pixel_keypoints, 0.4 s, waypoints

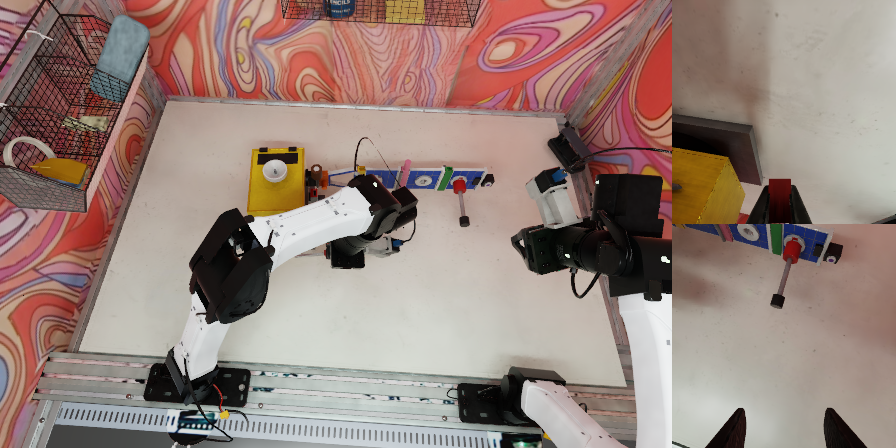R 322 24 671, -15 -8 99, 96 -24 12, 46. L -7 60 841, -33 31 89, 5 95 -31, 12. Camera 853, 0 -48 -88

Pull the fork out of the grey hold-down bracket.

R746537500673530499711515500 L517535538490573521491556522
